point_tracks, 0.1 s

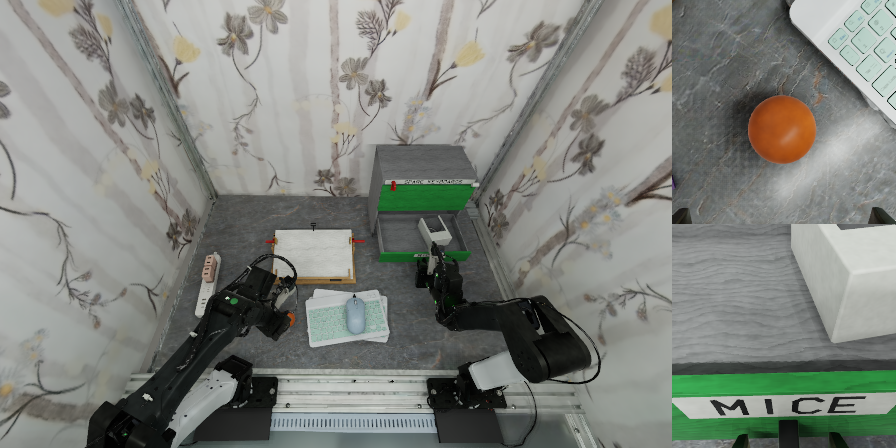R 299 134 919, -2 -44 90, 100 0 3, 35. L -171 267 776, 19 40 90, 79 48 -38, 80. Camera 878, 2 -63 -78
0: (437.6, 286.6, 0.811)
1: (416.8, 263.7, 0.919)
2: (432.8, 263.7, 0.920)
10: (256.5, 313.8, 0.669)
11: (288.4, 329.2, 0.757)
12: (263.6, 307.6, 0.795)

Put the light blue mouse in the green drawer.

0: (437.5, 286.1, 0.811)
1: (416.6, 263.0, 0.918)
2: (433.0, 262.9, 0.920)
10: (256.5, 313.9, 0.669)
11: (288.4, 329.2, 0.757)
12: (263.6, 307.6, 0.795)
